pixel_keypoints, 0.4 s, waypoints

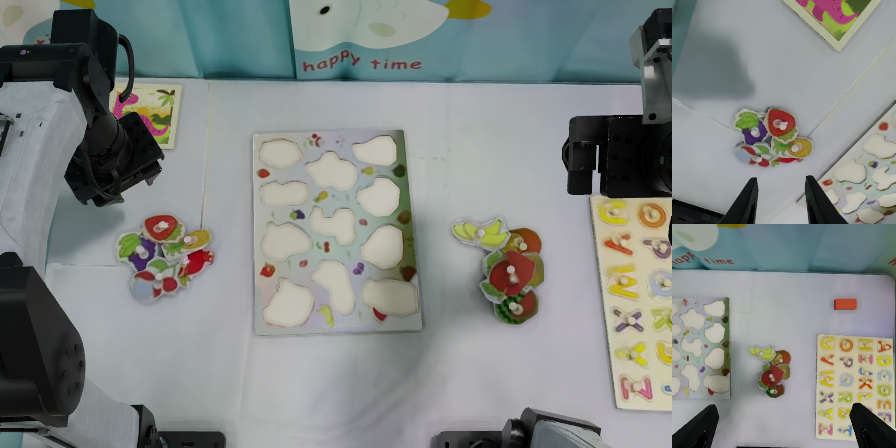R 266 -67 616, -3 -15 99, 100 -2 2, 95. L -247 -46 799, 0 33 94, 83 -53 18, 36. Camera 868, 0 -33 -94

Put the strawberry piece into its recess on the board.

L296385601334454579306489570
